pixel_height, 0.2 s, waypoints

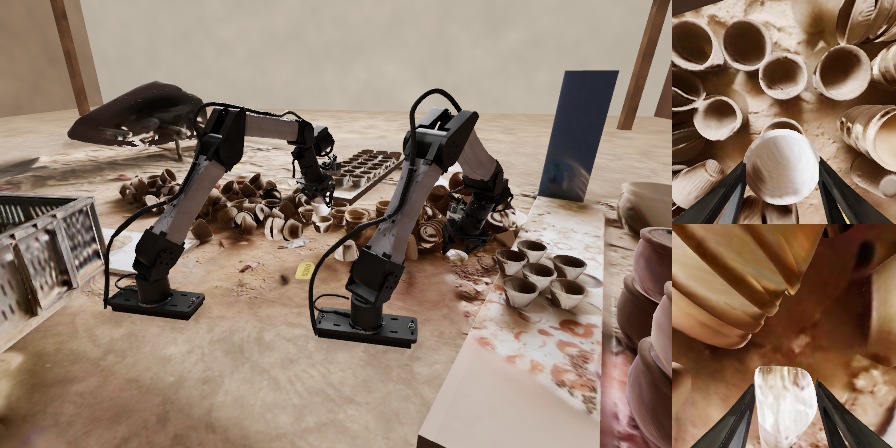R 333 468 922, -15 93 33, 99 12 12, 59. L -47 386 1103, 25 93 26, 74 -1 -68, 64. Camera 489, 0 39 92, 100 0 0

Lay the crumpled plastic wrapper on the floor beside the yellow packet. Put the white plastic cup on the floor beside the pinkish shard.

R465233074510500489494 L322196122502500499494
